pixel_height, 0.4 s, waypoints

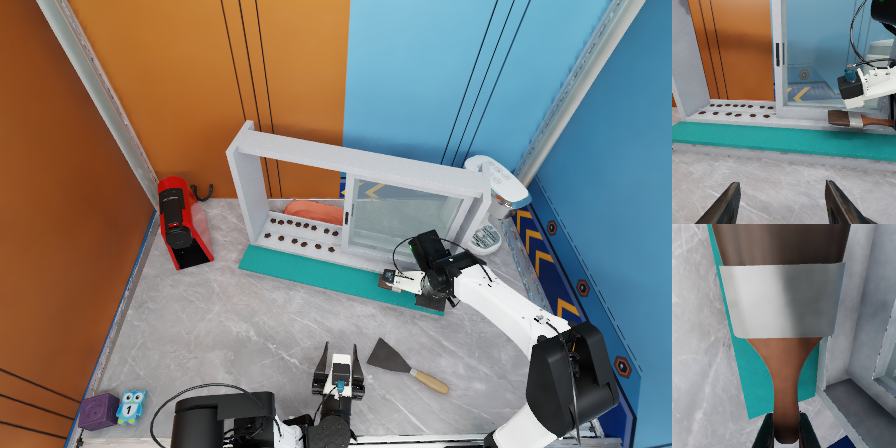R 254 796 418, 11 93 34, 24 -36 90, 16. L 34 749 256, 9 -1 100, 100 2 -9, 55. Camera 901, 3 78 62, 100 -3 0

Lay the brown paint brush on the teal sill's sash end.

R429293102496499495484 L341349152500500500499
